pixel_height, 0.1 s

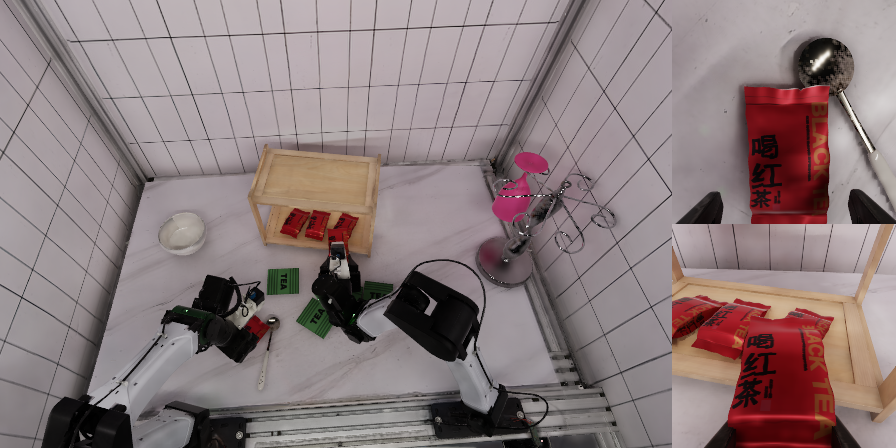R 2 889 490, -2 29 96, 100 -3 3, 47. L -232 902 289, 16 97 21, 80 0 -61, 73. Camera 948, 0 83 56, 100 1 0

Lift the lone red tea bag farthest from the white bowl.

R335243060502500503489 L243341020499498500501
